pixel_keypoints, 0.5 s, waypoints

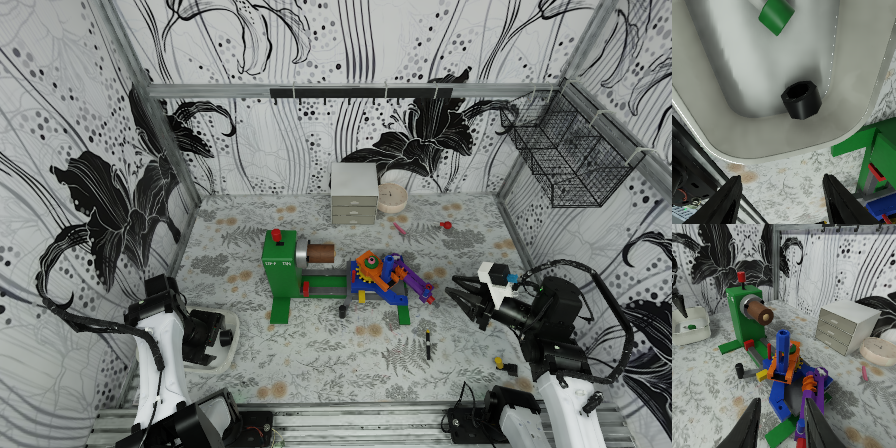R 260 136 705, -78 -35 51, 61 -62 50, 34. L -283 279 767, 19 49 85, 20 -87 45, 58. Camera 884, 0 -64 -77

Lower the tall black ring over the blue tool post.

R677634500614605502623582498 L349640607379642591378689572
